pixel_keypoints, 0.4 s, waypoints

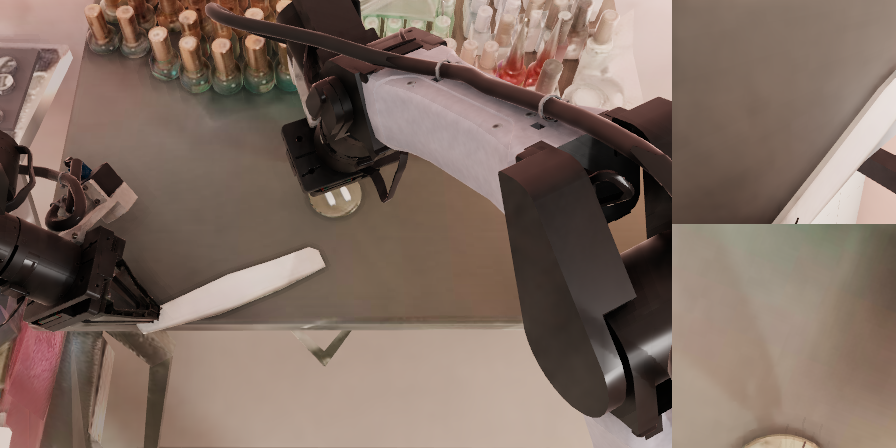R -5 -58 800, -15 16 98, 92 -34 19, 7. L -175 79 735, 66 40 63, 75 -30 -59, 2. Camera 703, 2 -47 -88

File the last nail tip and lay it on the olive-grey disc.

R512368502475427500512407503 L195563507317636506299646509
